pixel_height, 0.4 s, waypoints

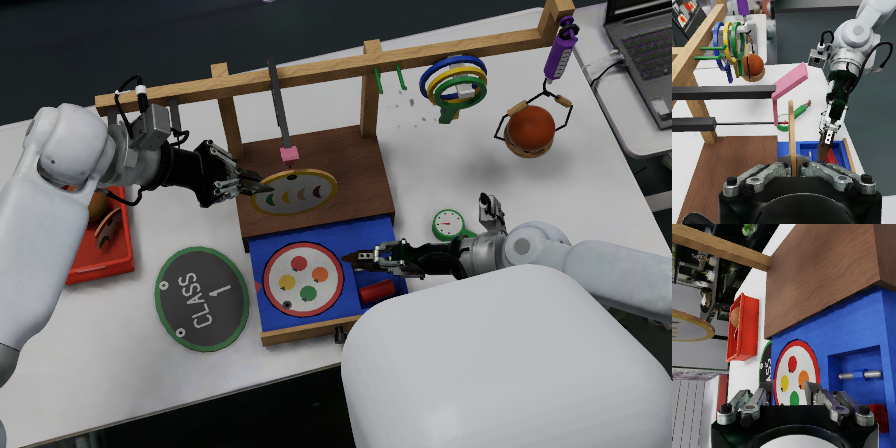R 27 1211 524, -88 45 16, 47 88 9, 33. L -96 1045 567, 76 64 14, 19 0 -98, 5. Camera 1314, 0 90 44, 100 0 0

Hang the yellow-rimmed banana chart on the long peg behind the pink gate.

R353261103500500500501 L269185269500500500495
